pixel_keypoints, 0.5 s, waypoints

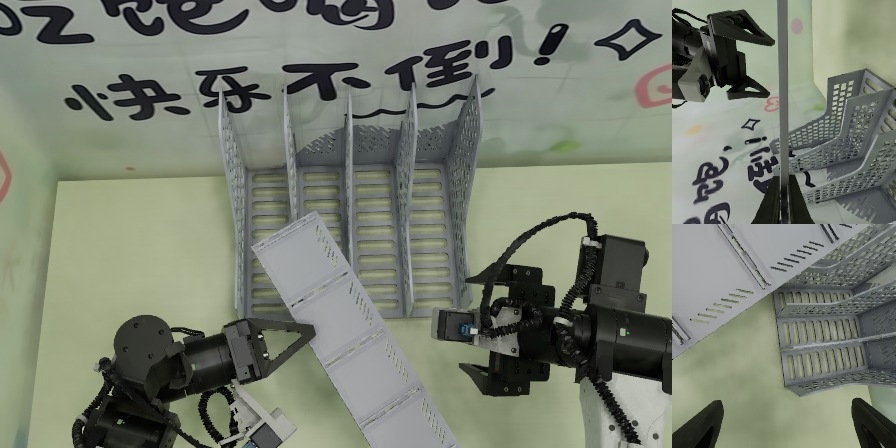R 157 115 851, -56 1 83, 9 -99 7, 93. L -36 126 848, 94 -25 23, -18 21 96, 6. Camera 1050, 0 -36 -93

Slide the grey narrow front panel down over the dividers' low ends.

R762713523656734514700603528 L371726455461674498465661511
